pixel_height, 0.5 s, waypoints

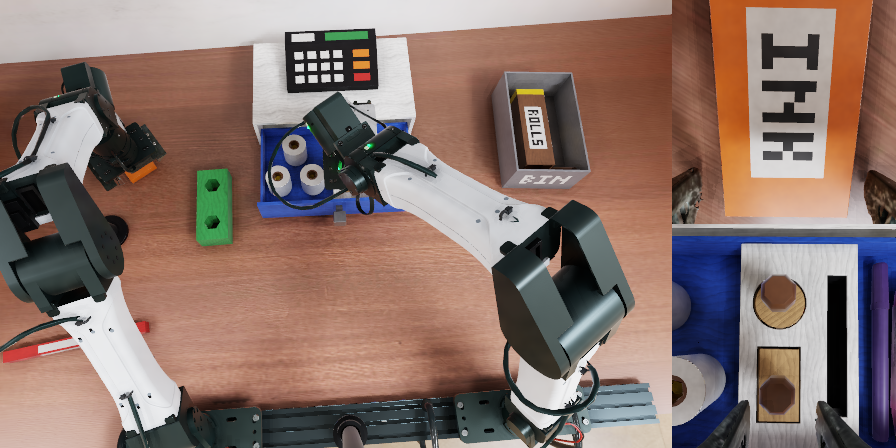R 28 687 342, -4 88 47, 100 1 6, 31. L -381 768 379, -11 98 14, 79 0 62, 74. Camera 786, 0 95 32, 100 0 0

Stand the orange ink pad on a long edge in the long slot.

R352156123506499503499 L137167016500500500501
